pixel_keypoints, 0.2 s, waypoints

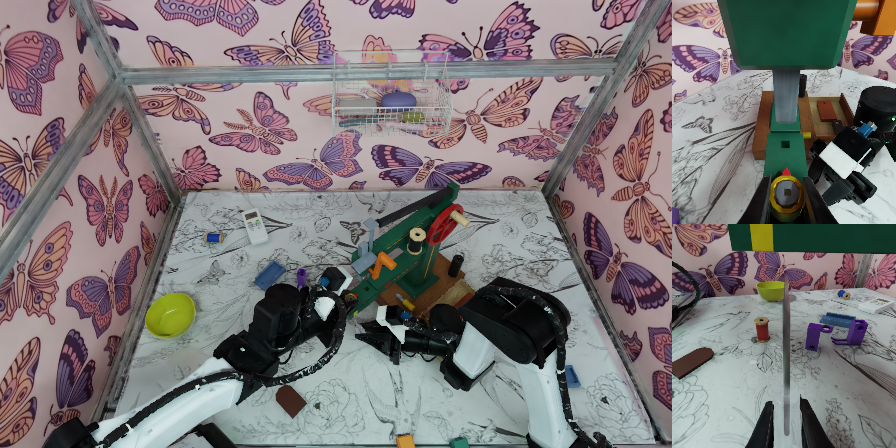R 56 237 857, -97 -7 22, 20 -76 62, 17. L 25 146 756, 73 -26 63, 63 59 -50, 23. Camera 880, -2 -64 -77

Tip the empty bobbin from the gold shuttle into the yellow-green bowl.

R581671501524666509526652499 L464648488518617493508600486
